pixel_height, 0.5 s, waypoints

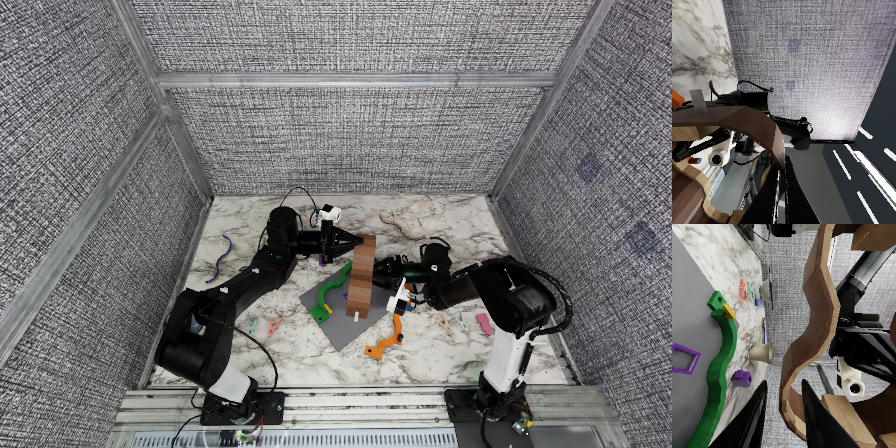R 88 733 424, -100 3 -3, -3 -100 -2, 33. L 52 589 432, 100 1 1, 1 -100 1, 4. Camera 880, 0 77 64, 100 0 0

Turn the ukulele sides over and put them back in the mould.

R393272152483511496501 L358242294502500499496
